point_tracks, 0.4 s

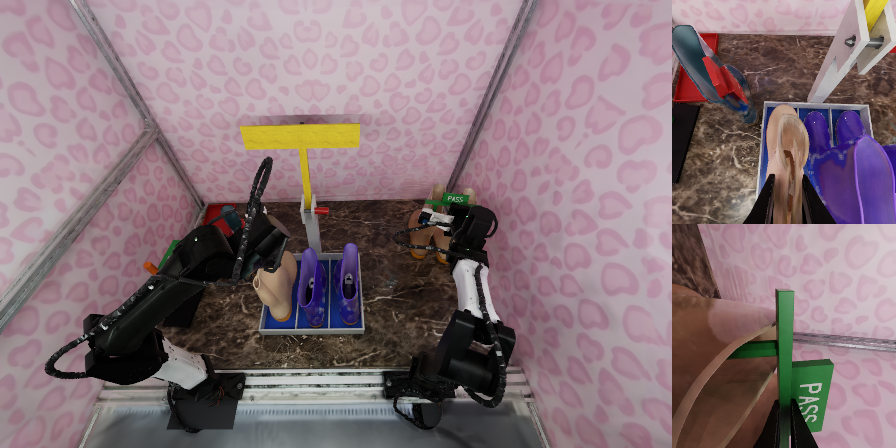R 370 -53 814, 14 -61 78, 2 -79 -62, 8. L -175 62 654, 0 -5 100, 100 -4 -1, 19. Camera 889, -2 -63 -78
0: (463.0, 231.0, 0.720)
1: (452.4, 210.7, 0.823)
2: (455.2, 203.3, 0.805)
10: (250.8, 257.3, 0.534)
11: (274.2, 248.5, 0.654)
12: (259.0, 249.1, 0.654)

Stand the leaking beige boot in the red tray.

0: (462.8, 231.5, 0.722)
1: (452.3, 210.8, 0.824)
2: (454.3, 205.5, 0.812)
10: (250.8, 256.7, 0.534)
11: (270.3, 246.8, 0.654)
12: (262.4, 247.2, 0.654)
